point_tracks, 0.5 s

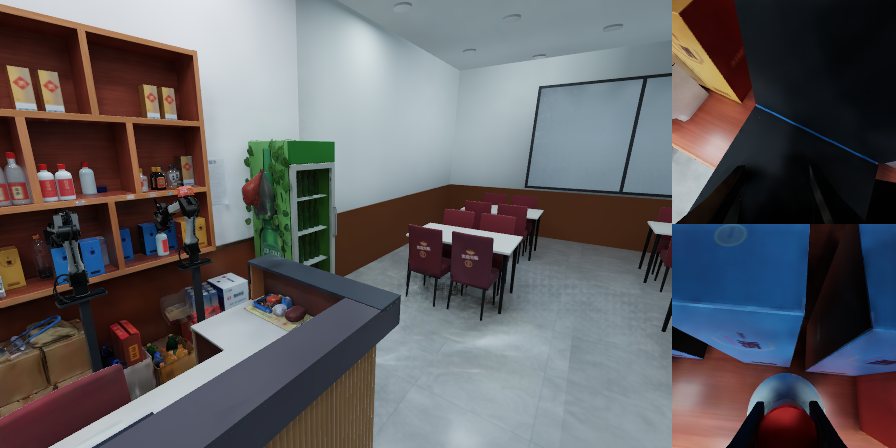R -1301 50 2312, -59 58 55, 56 -20 81, 33. L -1637 129 1838, -74 59 33, 23 -24 94, 44. Camera 786, 0 -97 -24
0: (164.9, 221.2, 2.246)
1: (156.5, 231.5, 2.291)
2: (163.7, 230.0, 2.333)
10: (67.0, 234.0, 1.799)
11: (63.4, 244.2, 1.868)
12: (51.7, 247.6, 1.807)

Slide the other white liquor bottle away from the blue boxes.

0: (165.1, 217.9, 2.219)
1: (157.6, 226.4, 2.277)
2: (160.3, 225.8, 2.294)
10: (67.6, 233.5, 1.785)
11: (65.5, 244.0, 1.859)
12: (53.0, 247.2, 1.798)
